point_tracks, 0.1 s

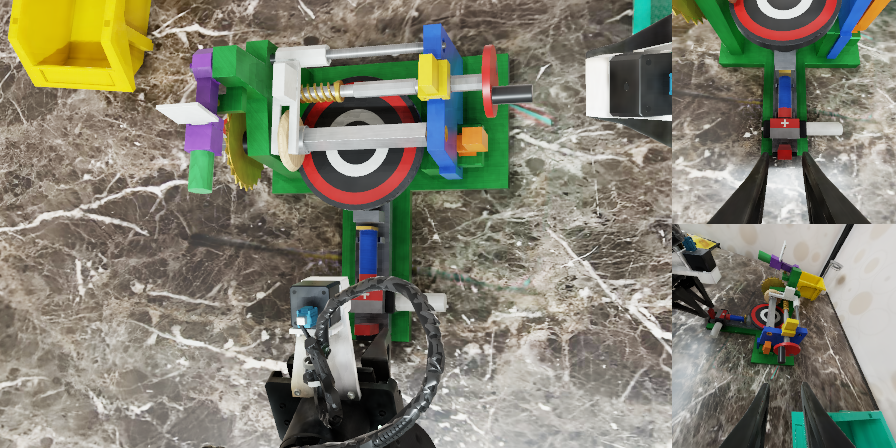R 178 -91 498, -67 -9 74, -7 -98 -18, 33. L 22 103 658, 27 -52 81, 95 0 -32, 35. Camera 692, -32 -7 -95
0: (820.4, 73.1, 0.410)
1: (610.6, 124.8, 0.503)
2: (610.4, 41.5, 0.494)
10: (321.5, 449.8, 0.561)
11: (392.7, 345.4, 0.649)
12: (331.1, 342.5, 0.667)

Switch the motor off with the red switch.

0: (820.4, 73.3, 0.410)
1: (610.6, 125.6, 0.503)
2: (610.4, 40.7, 0.493)
10: (321.4, 449.8, 0.561)
11: (393.2, 345.4, 0.649)
12: (330.6, 342.5, 0.667)
